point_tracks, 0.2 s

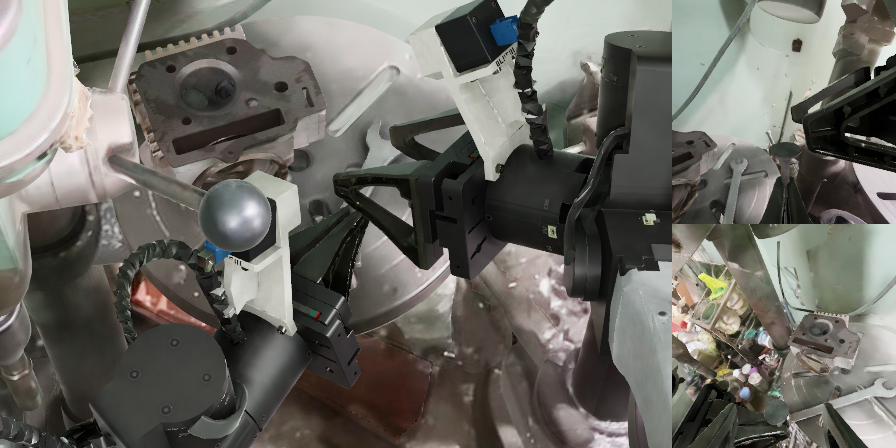R 27 -37 862, -82 -21 53, 56 -50 67, 60. L 9 1 898, 54 -74 40, 81 34 -47, 4. Camera 1386, -1 -52 -86
0: (560.9, 202.8, 0.798)
1: (344.0, 195.4, 0.836)
2: (415.4, 133.2, 0.889)
10: (242.5, 375.1, 0.850)
11: (366.0, 231.4, 0.892)
12: (334.6, 218.6, 0.904)

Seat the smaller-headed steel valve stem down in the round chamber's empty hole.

0: (550.1, 207.1, 0.811)
1: (336.6, 227.5, 0.846)
2: (396.5, 153.2, 0.899)
10: (244.3, 376.9, 0.850)
11: (365.6, 233.1, 0.894)
12: (339.1, 221.3, 0.903)
